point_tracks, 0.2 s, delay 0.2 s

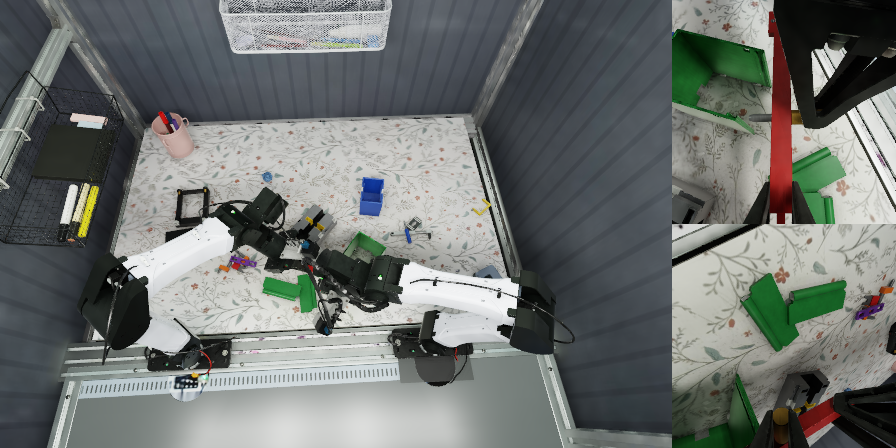R -22 142 868, -44 14 89, -83 -45 -33, 11. L -73 103 885, 66 51 56, -30 85 -43, 14. Camera 965, 0 -46 -89
0: (350.7, 283.8, 0.762)
1: (332.3, 286.1, 0.873)
2: (321.6, 281.0, 0.863)
10: (268.6, 242.7, 0.818)
11: (303.7, 272.7, 0.878)
12: (308.4, 260.1, 0.892)

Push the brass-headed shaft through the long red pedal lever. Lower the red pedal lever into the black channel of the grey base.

0: (351.1, 283.8, 0.761)
1: (335.5, 287.3, 0.875)
2: (319.2, 279.5, 0.860)
10: (268.5, 243.0, 0.818)
11: (304.1, 271.9, 0.879)
12: (307.8, 261.7, 0.890)
